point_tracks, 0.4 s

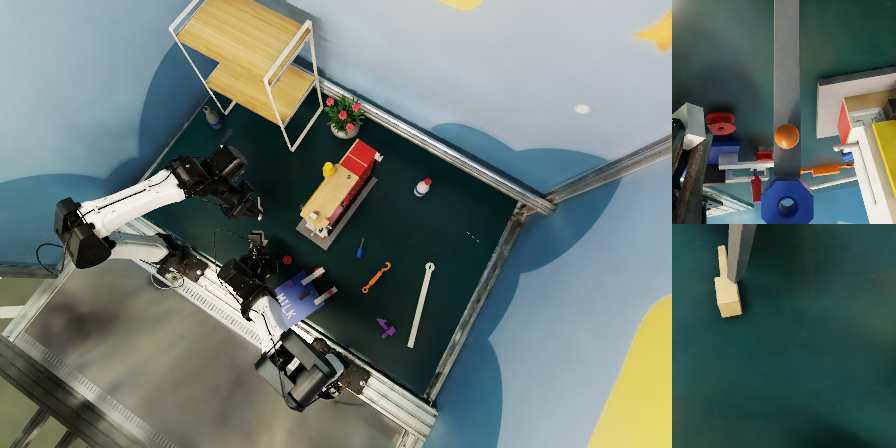R -221 67 958, 3 -66 75, 100 5 0, 12. L -227 -31 898, 53 46 71, 64 -77 1, 10. Camera 1007, 1 -21 -98
0: (256.4, 275.8, 0.868)
1: (259.8, 245.2, 0.958)
2: (270.2, 245.7, 0.958)
10: (225.5, 191.6, 0.812)
11: (261.2, 209.6, 0.898)
12: (254.7, 217.4, 0.898)

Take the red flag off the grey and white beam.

0: (258.9, 276.1, 0.892)
1: (264.1, 247.5, 0.986)
2: (270.3, 247.7, 0.986)
10: (225.5, 191.6, 0.812)
11: (260.2, 210.9, 0.898)
12: (255.8, 216.2, 0.898)
